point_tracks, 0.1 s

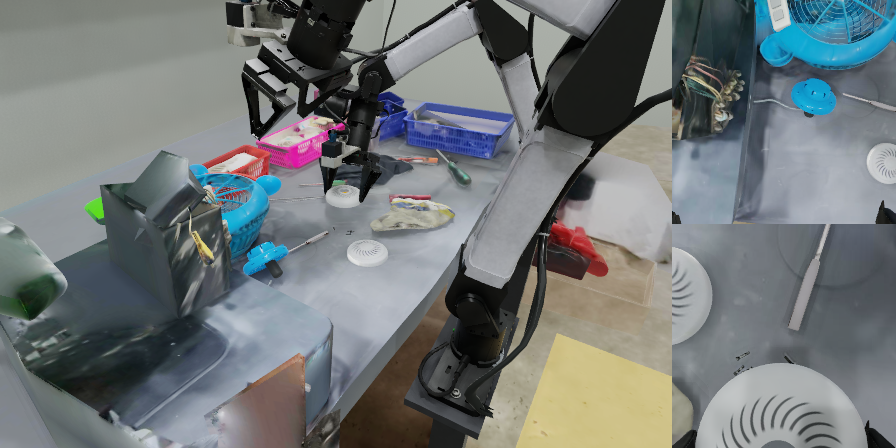R 18 -67 920, -23 97 8, -87 -24 42, 75. L -65 -132 539, -42 62 66, 50 -45 74, 92. Camera 494, 0 -85 -52
0: (357.8, 136.1, 0.911)
1: (365.1, 197.2, 0.900)
2: (325.0, 187.7, 0.940)
10: (322.4, 28.3, 0.460)
11: (308.2, 105.9, 0.580)
12: (254.1, 130.4, 0.498)

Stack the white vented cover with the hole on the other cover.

0: (377.9, 132.3, 0.868)
1: (372.5, 195.3, 0.856)
2: (341.5, 183.3, 0.906)
10: (322.4, 28.2, 0.460)
11: (308.1, 105.9, 0.580)
12: (254.0, 130.4, 0.498)
